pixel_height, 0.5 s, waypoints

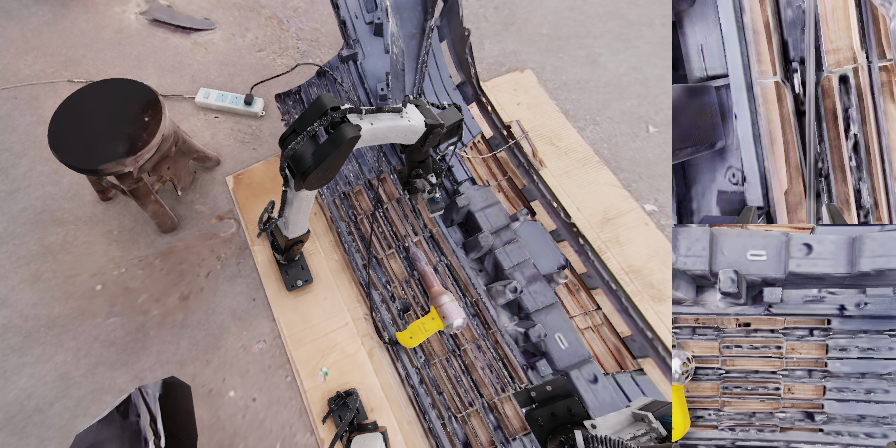R 314 557 -67, 44 88 20, 41 0 -91, 94. L 212 789 394, 25 92 -31, -95 16 -27, 31. Camera 888, 0 92 38, 100 0 0

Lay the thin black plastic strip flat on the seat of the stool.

L421203097494499503499
